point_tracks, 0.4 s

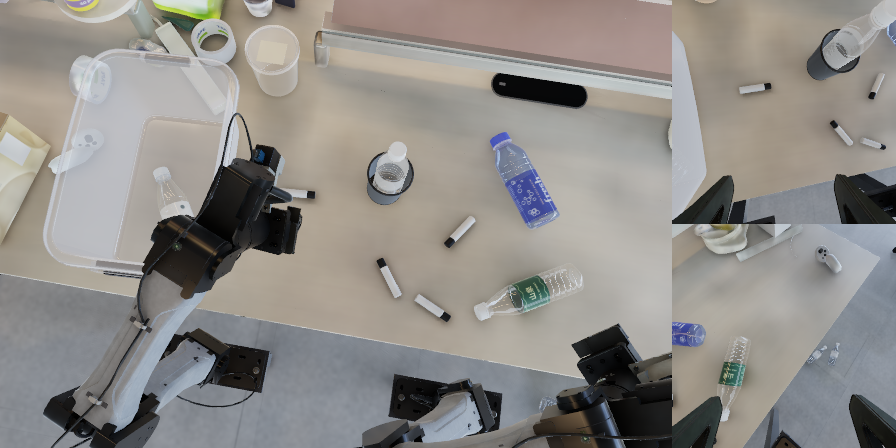R 409 197 710, 62 -11 77, 48 84 -26, 92. L -94 -12 821, 30 -16 94, 94 22 -26, 73. Camera 1064, 0 -24 -97
0: (617.3, 400.9, 0.618)
1: (610.0, 331.2, 0.725)
2: (661.4, 406.2, 0.696)
10: (240.9, 230.0, 0.708)
11: (303.6, 223.0, 0.809)
12: (250.2, 210.4, 0.833)

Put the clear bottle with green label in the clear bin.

0: (617.5, 401.0, 0.617)
1: (610.2, 331.3, 0.725)
2: (661.6, 406.3, 0.696)
10: (327.7, 250.6, 0.716)
11: (381.6, 264.5, 0.812)
12: (338.8, 226.7, 0.840)
